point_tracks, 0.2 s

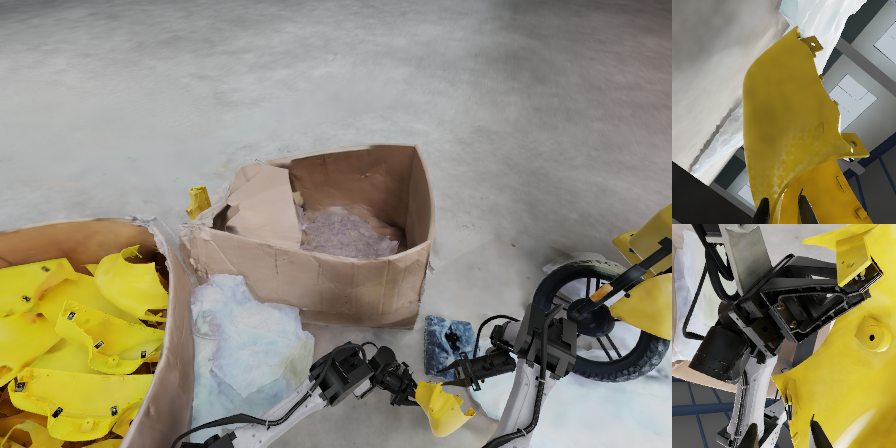R 309 446 908, -92 35 19, 24 86 -46, 26. L 268 540 956, 88 45 -13, 40 -88 -27, 14. Camera 1194, 0 -68 -74
0: (484.0, 366.6, 0.885)
1: (439.4, 369.2, 0.919)
2: (445.5, 386.2, 0.898)
10: (388.2, 380.6, 0.972)
11: (426.5, 396.8, 0.952)
12: (421.2, 404.9, 0.961)

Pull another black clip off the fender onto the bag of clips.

0: (484.1, 368.8, 0.881)
1: (438.9, 369.7, 0.914)
2: (444.7, 387.3, 0.893)
10: (388.2, 380.6, 0.972)
11: (425.4, 398.4, 0.954)
12: (422.3, 403.2, 0.959)
